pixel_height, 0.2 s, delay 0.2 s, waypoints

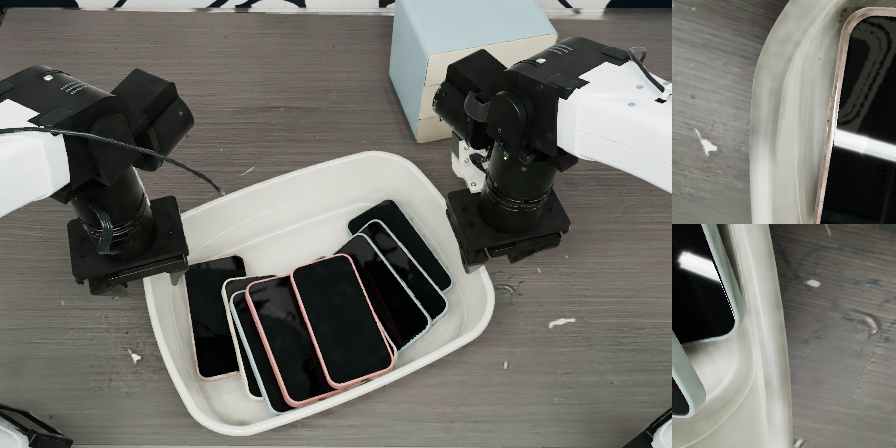R 162 602 357, 1 100 -1, 97 0 24, 46. L -194 600 328, 0 100 -1, 95 0 31, 46. Camera 718, 0 83 55, 100 0 0

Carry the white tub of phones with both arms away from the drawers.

R482278075501500500499 L155302077501499500499
